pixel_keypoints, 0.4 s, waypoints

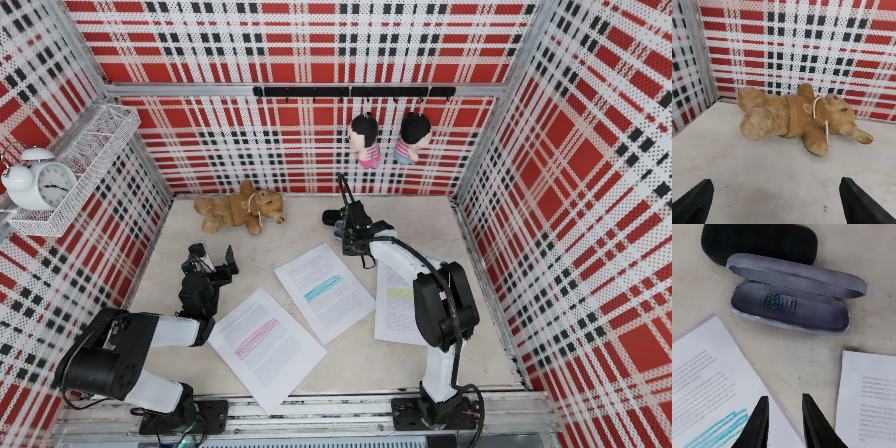R 67 67 960, -3 15 99, 100 -2 3, 26. L -356 83 891, -16 -70 70, 98 -17 6, 91. Camera 899, 1 -63 -78

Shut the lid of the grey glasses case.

R525527499515531500527531499 L359606497386546493343556488
